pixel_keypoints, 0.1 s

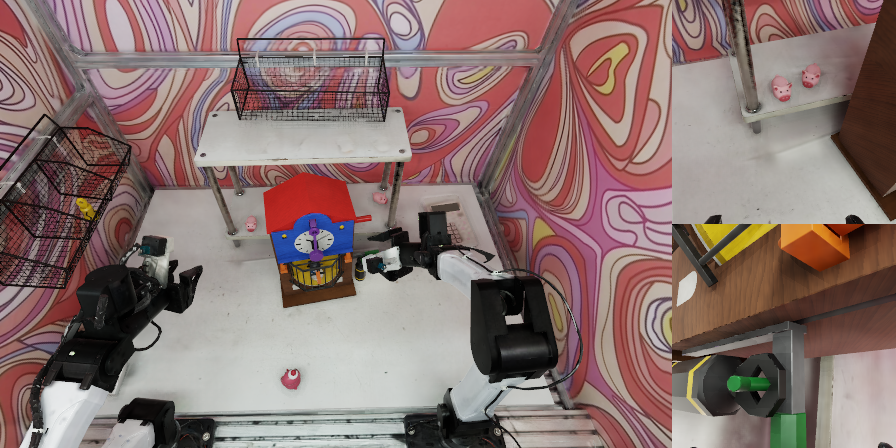R 99 74 908, -71 3 70, -15 -98 -11, 70. L -309 92 722, 22 -42 88, 97 18 -16, 50. Camera 873, -1 -63 -78

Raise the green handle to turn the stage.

R579546502542570502537515501 L310622500367572499334562501
